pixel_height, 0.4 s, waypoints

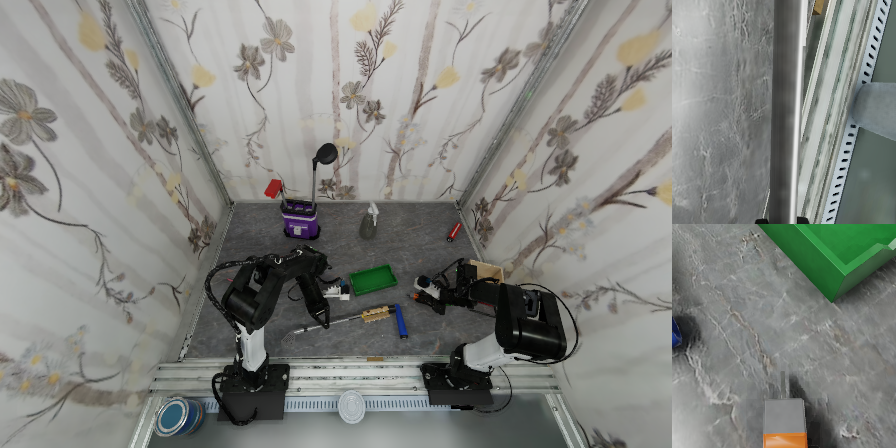R 317 876 364, -64 72 27, 36 -3 93, 17. L -24 816 252, 38 66 -65, 21 -74 -64, 11. Camera 897, 1 78 63, 100 -1 0

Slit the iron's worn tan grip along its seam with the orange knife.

R415300015501498512483 L331317078516511485489
